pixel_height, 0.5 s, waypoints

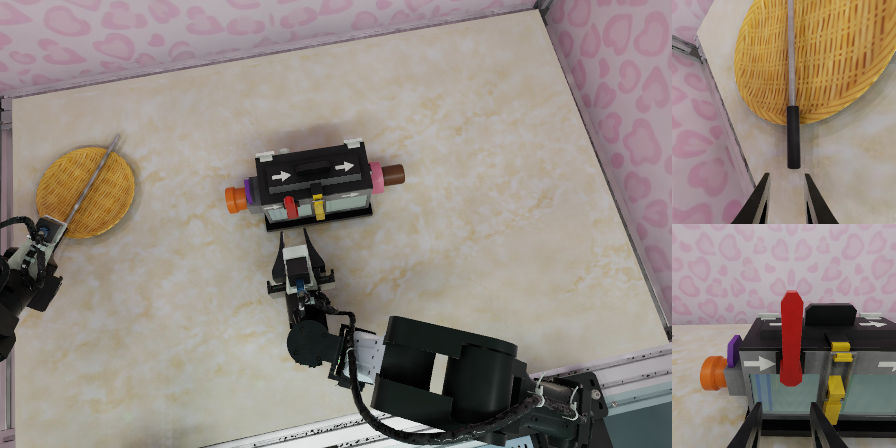R -65 673 171, -18 1 98, 98 1 18, 34. L -493 711 147, -20 74 64, 80 49 -33, 24. Camera 767, 0 96 28, 100 0 0

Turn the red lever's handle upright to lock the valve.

R298249101500501500501 L041256056500500500499
